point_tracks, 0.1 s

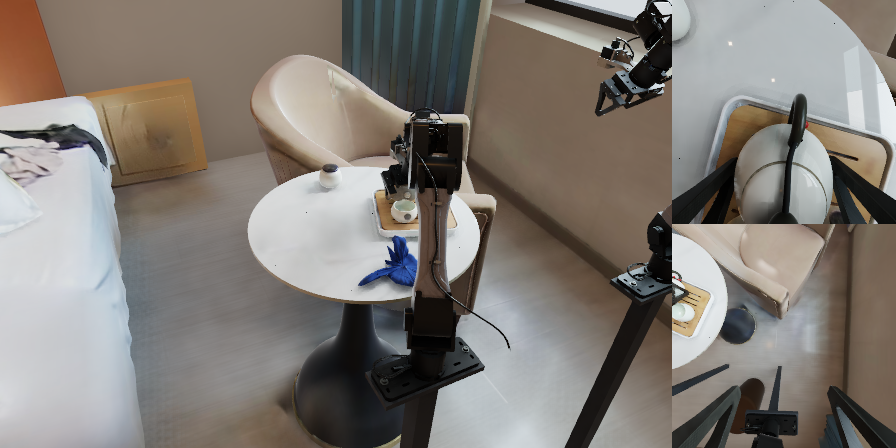R 656 -277 1178, -18 48 86, 90 -26 34, 92. L 183 -87 1353, -13 51 85, 95 -19 26, 92. Camera 761, -1 -82 -58
0: (651.4, 68.3, 1.075)
1: (597.2, 110.7, 1.159)
2: (631.2, 102.2, 1.197)
10: (415.4, 164.6, 1.251)
11: (422.4, 188.1, 1.367)
12: (384.7, 195.3, 1.338)

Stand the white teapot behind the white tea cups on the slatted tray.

0: (651.4, 68.2, 1.075)
1: (597.3, 110.7, 1.159)
2: (631.2, 102.2, 1.197)
10: (416.8, 158.9, 1.236)
11: (423.8, 182.8, 1.353)
12: (385.6, 190.1, 1.325)
